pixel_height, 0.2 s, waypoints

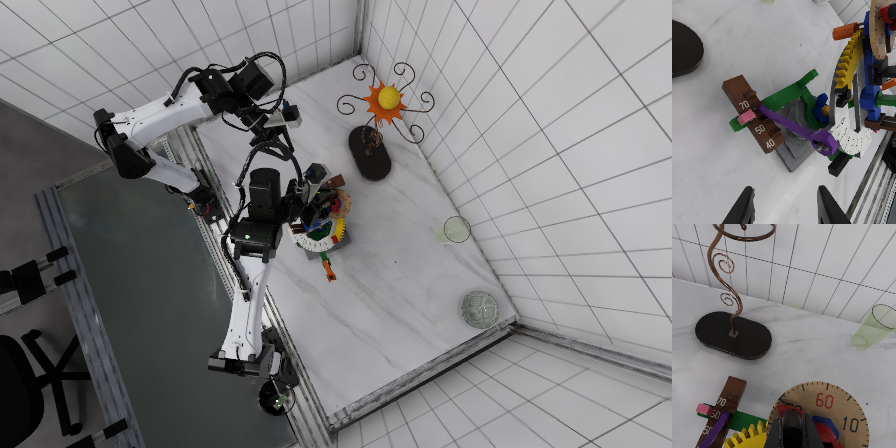R -22 670 195, 73 51 45, 59 -16 -79, 12. L -139 735 332, 61 60 -51, -23 -48 -85, 39. Camera 976, 0 98 17, 100 0 0

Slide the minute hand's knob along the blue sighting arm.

R325187297500498503488 L287152242500500500499
